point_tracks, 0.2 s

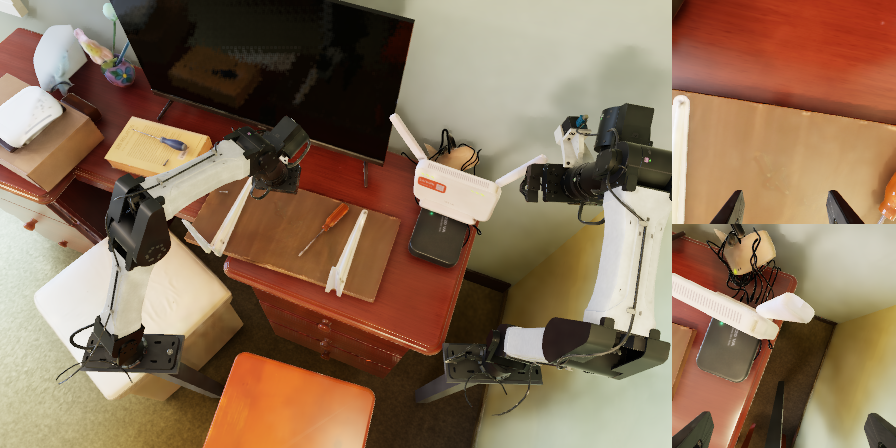R 405 -66 782, -1 2 100, 100 5 1, 95. L -130 -98 1012, 6 15 99, 99 14 -9, 53. Camera 962, 1 -47 -88
0: (588.9, 181.1, 0.662)
1: (519.3, 187.5, 0.781)
2: (579.1, 190.6, 0.783)
10: (272.6, 170.8, 0.893)
11: (297.7, 186.2, 1.009)
12: (268.7, 182.2, 1.015)

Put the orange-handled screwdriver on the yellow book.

0: (588.9, 181.2, 0.662)
1: (519.3, 187.6, 0.781)
2: (579.1, 190.6, 0.783)
10: (303.5, 180.4, 0.876)
11: (329.7, 198.8, 0.985)
12: (303.1, 186.7, 1.001)
